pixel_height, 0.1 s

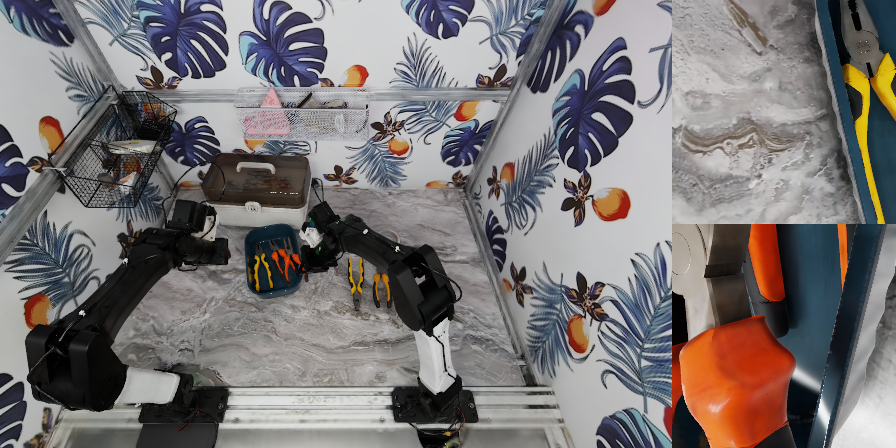R -91 791 448, -56 82 -5, 77 55 34, 16. L -318 721 457, 6 89 45, 100 -8 0, 39. Camera 882, 0 79 62, 100 0 0

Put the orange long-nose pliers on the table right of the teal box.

R317270099502502502484 L231249161489480496499
